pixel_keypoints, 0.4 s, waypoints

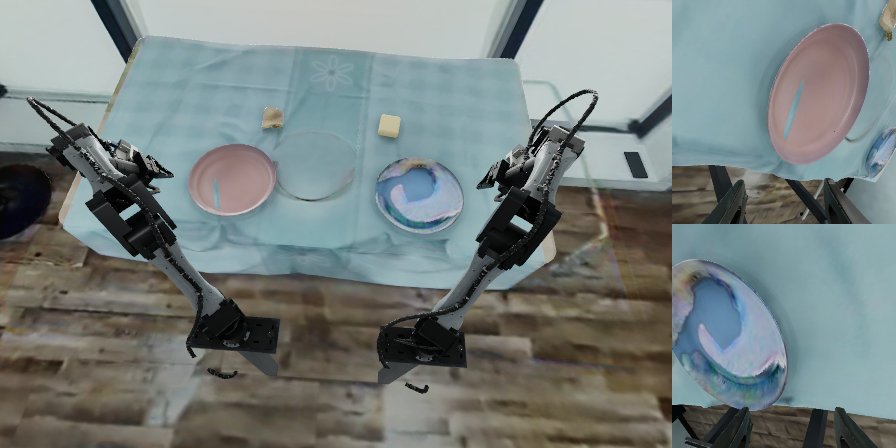R 400 -84 1022, -35 25 90, 83 53 17, 56. L -444 -107 1001, 44 10 89, 71 -65 -28, 55. Camera 986, 2 -46 -89

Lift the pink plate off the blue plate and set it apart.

L284422501336425503316456502
